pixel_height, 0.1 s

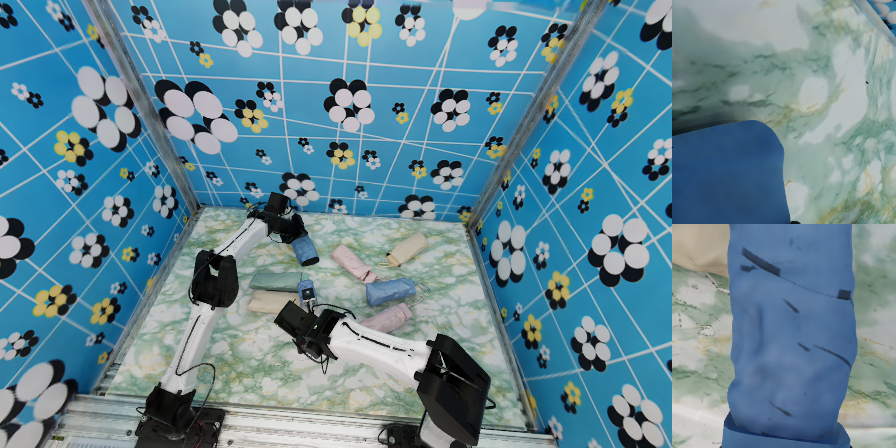R -42 779 294, -8 90 42, 97 -3 23, 45. L -102 827 694, 57 73 38, 71 -67 23, 0. Camera 874, 1 74 67, 100 -2 0

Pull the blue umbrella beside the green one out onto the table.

R309338116510513504455 L301227080503499501500
